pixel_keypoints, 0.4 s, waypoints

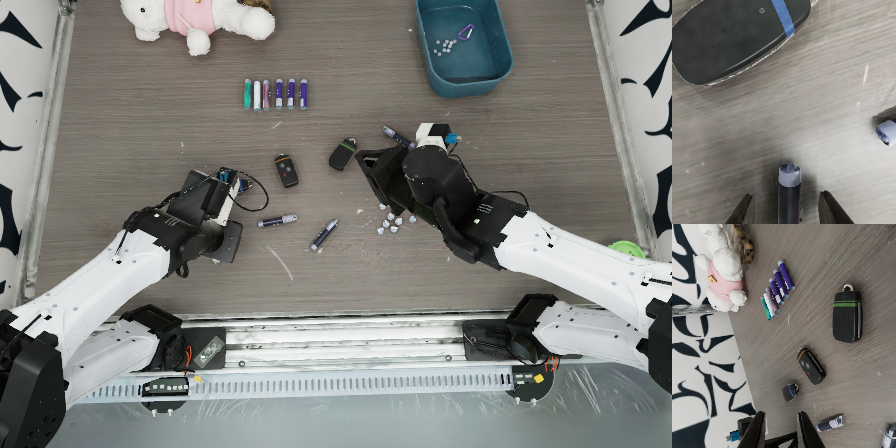R 47 -100 778, -57 -46 68, 40 56 72, 20. L -204 20 873, 7 1 100, 96 28 -7, 41. Camera 861, 1 -29 -96

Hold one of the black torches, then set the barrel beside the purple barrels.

R580453500525395502533417498 L367521515405532513371516513
